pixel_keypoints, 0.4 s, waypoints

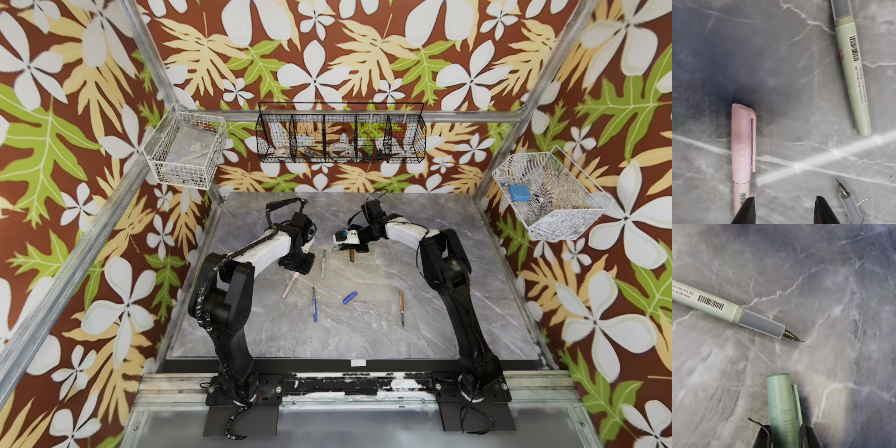R 26 84 1032, -72 39 57, -21 -91 36, 12. L -115 150 926, 9 48 87, 94 24 -23, 29. Camera 884, 0 -63 -78

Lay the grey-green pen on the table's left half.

R539518464511534464509526455 L474537526487559527470556520
